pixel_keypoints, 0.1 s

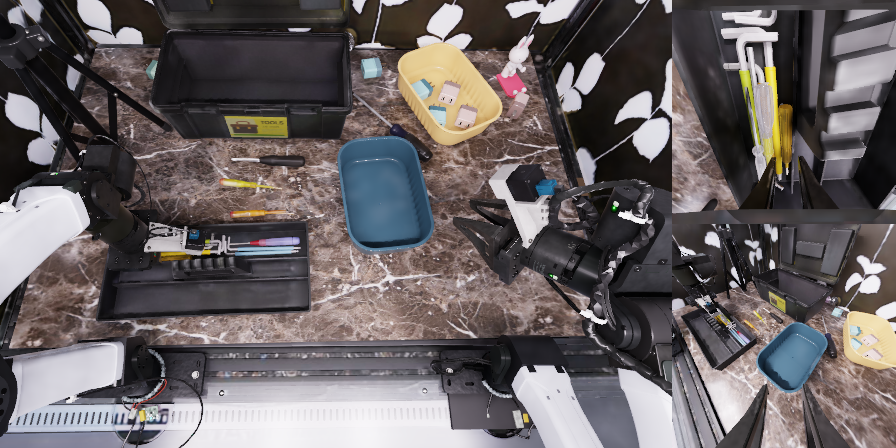R 184 -11 504, -65 -41 64, 70 -66 29, 35. L -333 57 679, -3 39 92, 3 92 -39, 23. Camera 700, 3 -38 -93

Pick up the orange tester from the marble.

R724549500620510499646467501 L288508501319563500323525503
